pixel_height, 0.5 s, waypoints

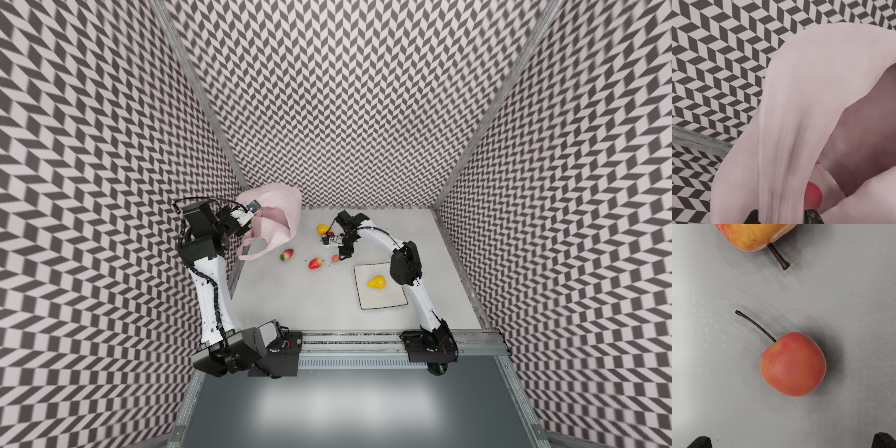R 20 824 481, -32 95 -6, -4 5 100, 69. L -314 487 458, 17 34 93, 56 74 -37, 18. Camera 900, 0 78 63, 100 0 0

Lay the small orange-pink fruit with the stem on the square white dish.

R335258021503505500482 L248210414500500500482
